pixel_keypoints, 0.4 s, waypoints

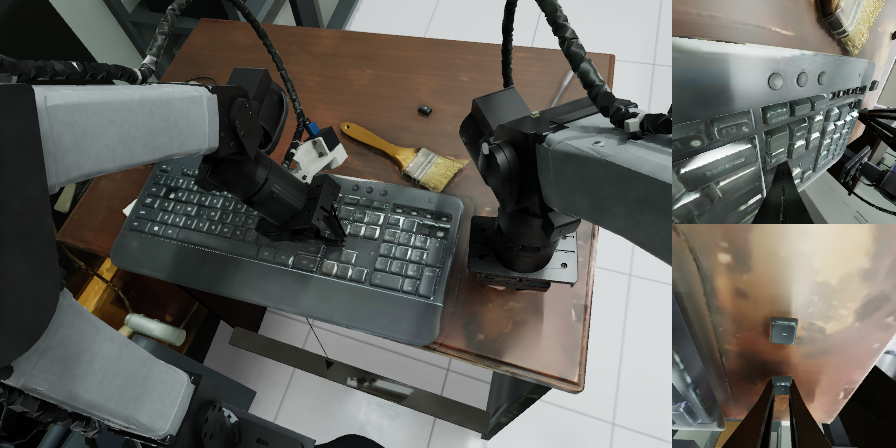R 199 66 541, 18 49 85, 96 9 -26, 17. L 4 18 591, 65 47 60, 71 -9 -70, 0. Camera 547, -17 -47 -87

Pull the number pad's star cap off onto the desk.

R694510492654579498698587493 L436457515509532514496534513
